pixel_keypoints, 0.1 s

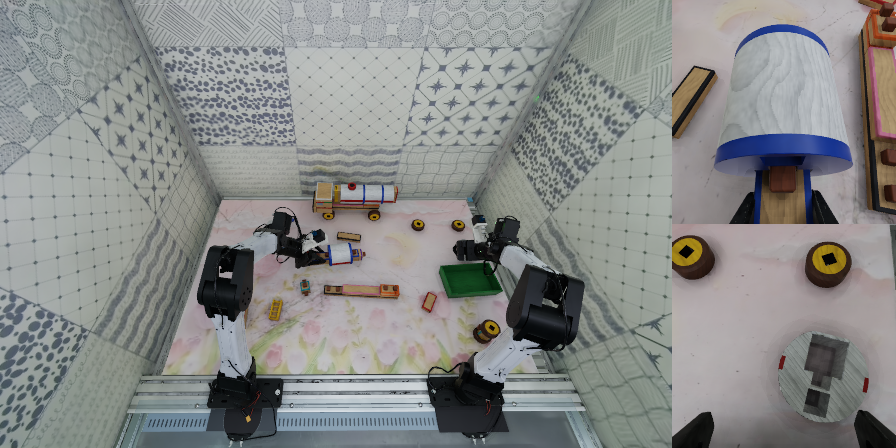R 471 87 972, -6 2 100, 100 -4 7, 87. L -52 115 958, 80 29 52, 13 76 -63, 31. Camera 894, 0 -63 -78

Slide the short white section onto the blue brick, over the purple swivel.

R657538515619533513651530513 L457537494487553504487546484
